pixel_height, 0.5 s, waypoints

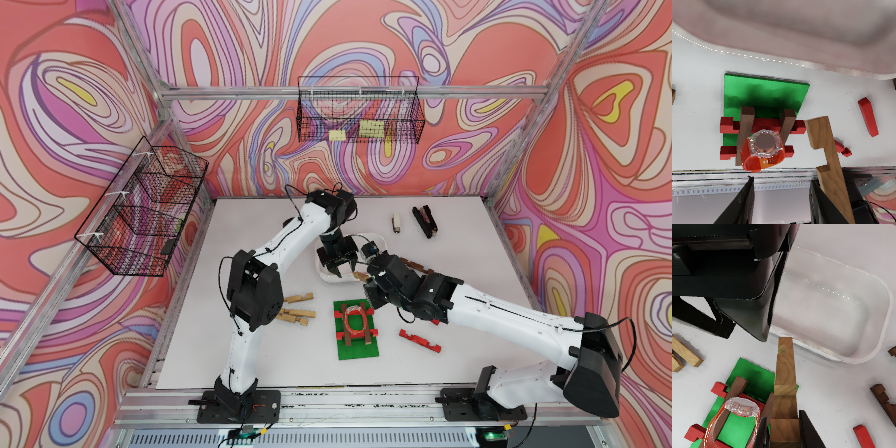R 95 695 380, -32 74 60, 87 -2 49, 16. L 26 722 427, 29 94 -20, 92 -21 34, 33. Camera 885, 0 77 64, 100 0 0

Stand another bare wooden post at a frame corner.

R383281196469516489484 L332269160526549488501
